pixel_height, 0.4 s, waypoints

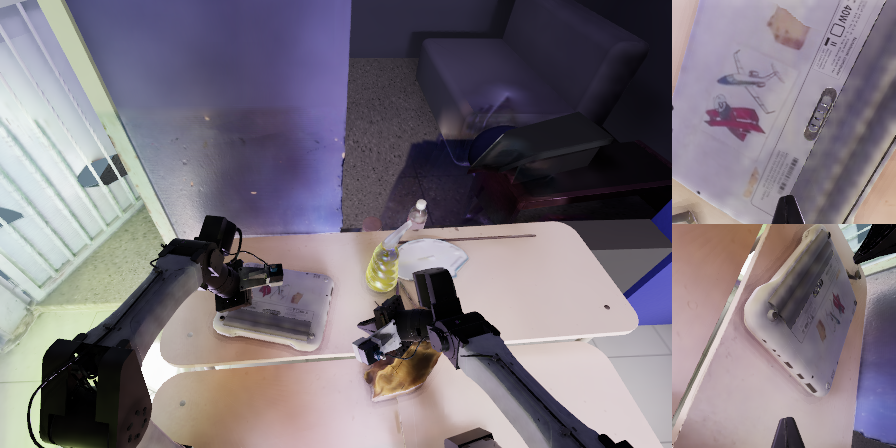R 72 677 344, -74 61 30, -32 -70 64, 0. L -187 702 425, 24 94 25, 21 20 -96, 0. Camera 800, 1 73 68, 100 -2 0

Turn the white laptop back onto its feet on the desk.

R351323107503500501500 L241299094487470469500
